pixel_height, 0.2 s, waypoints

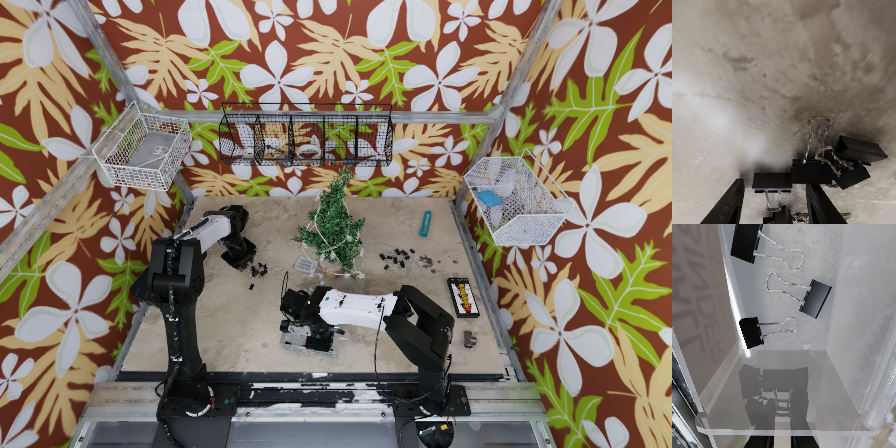R -39 860 266, -1 100 0, 14 0 99, 10. L -322 877 532, 1 100 -1, 64 0 77, 40. Camera 891, 0 77 64, 100 0 0

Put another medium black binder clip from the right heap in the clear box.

R322341025500500499493 L245265014500500500501
